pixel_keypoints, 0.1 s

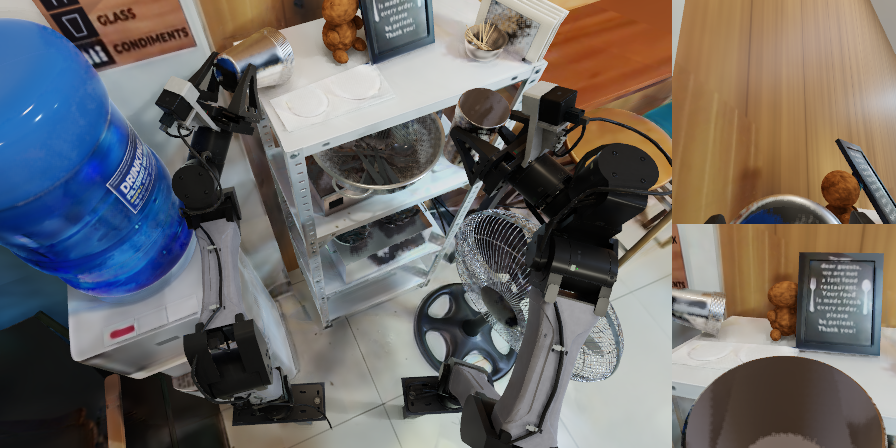R 194 -139 527, -59 -72 35, 80 -53 28, 63. L -158 -238 575, 34 -91 -24, 88 40 -25, 63. Camera 458, -2 -50 -87

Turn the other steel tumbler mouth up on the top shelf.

R706439500629362511649341490 L376378497417275494375253490
